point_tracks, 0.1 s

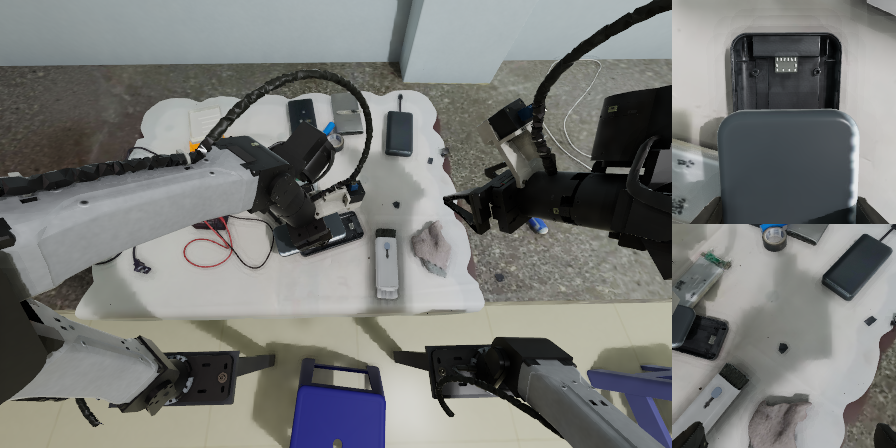R 210 -57 411, -40 -22 89, 82 -51 25, 90. L -37 8 543, 26 32 91, 33 86 -40, 67. Camera 552, 0 -42 -91
0: (562.5, 197.1, 0.304)
1: (446.6, 204.5, 0.397)
2: (496.3, 170.7, 0.424)
10: (293.5, 205.2, 0.433)
11: (324.5, 246.9, 0.525)
12: (311.3, 209.8, 0.560)

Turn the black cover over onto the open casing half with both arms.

0: (562.0, 196.7, 0.305)
1: (446.3, 203.9, 0.397)
2: (496.0, 170.3, 0.425)
10: (299.4, 204.0, 0.437)
11: (329.2, 244.1, 0.530)
12: (316.9, 209.7, 0.562)
